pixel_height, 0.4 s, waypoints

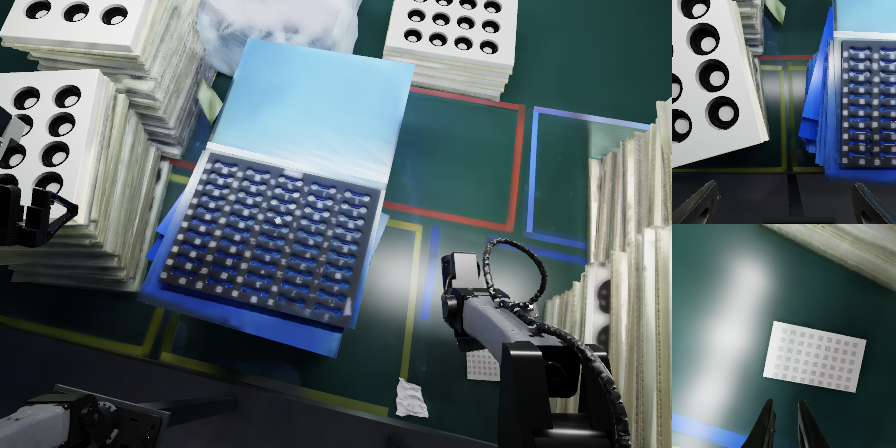R 282 861 106, 43 90 -1, 13 -7 -99, 19. L -380 488 213, 12 88 45, 97 -2 -23, 93. Camera 943, 0 93 35, 100 0 0

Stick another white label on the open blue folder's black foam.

R477327040507523495501 L035203455
